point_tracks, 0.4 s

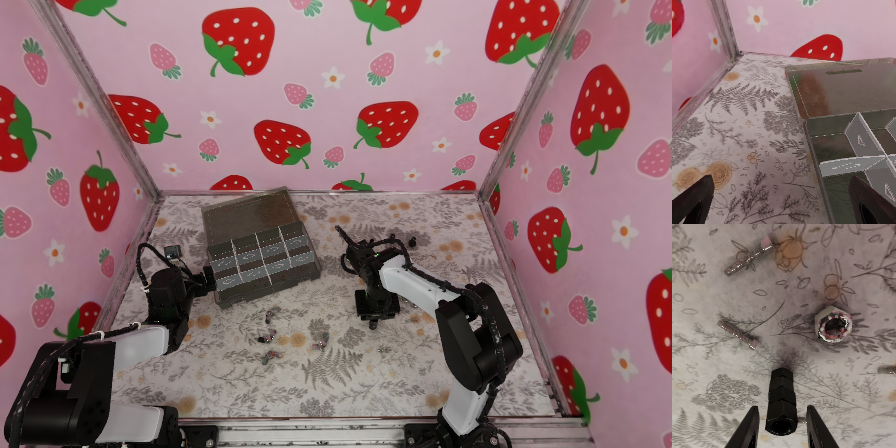R 99 237 888, 1 64 77, 100 -6 3, 35. L -389 119 917, -21 -45 87, 98 -15 15, 95. Camera 892, 0 -63 -78
0: (378.3, 294.0, 0.796)
1: (363.7, 317.2, 0.887)
2: (385.2, 315.8, 0.889)
10: (180.8, 297.4, 0.813)
11: (211.5, 265.0, 0.926)
12: (166.3, 272.6, 0.908)

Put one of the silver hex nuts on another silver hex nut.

0: (379.5, 287.8, 0.774)
1: (363.0, 310.6, 0.868)
2: (385.1, 309.4, 0.871)
10: (180.8, 297.3, 0.813)
11: (211.5, 265.0, 0.926)
12: (166.3, 272.5, 0.908)
